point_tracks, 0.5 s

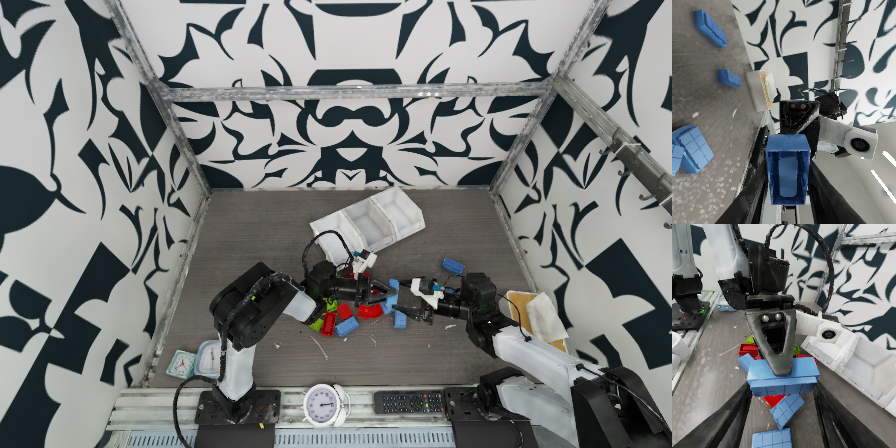R 162 182 773, -91 -10 39, 29 -84 46, 60. L 139 179 778, 99 9 -5, 0 -48 -87, 39. Camera 884, -1 -61 -79
0: (449.5, 305.0, 0.726)
1: (396.5, 310.6, 0.755)
2: (402.5, 280.9, 0.791)
10: (343.7, 289.0, 0.784)
11: (392.0, 290.5, 0.752)
12: (388.5, 296.9, 0.803)

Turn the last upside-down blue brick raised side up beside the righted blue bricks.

0: (448.5, 305.1, 0.724)
1: (395.9, 310.8, 0.751)
2: (400.5, 283.0, 0.785)
10: (344.8, 290.0, 0.781)
11: (393.9, 291.2, 0.739)
12: (389.5, 299.4, 0.806)
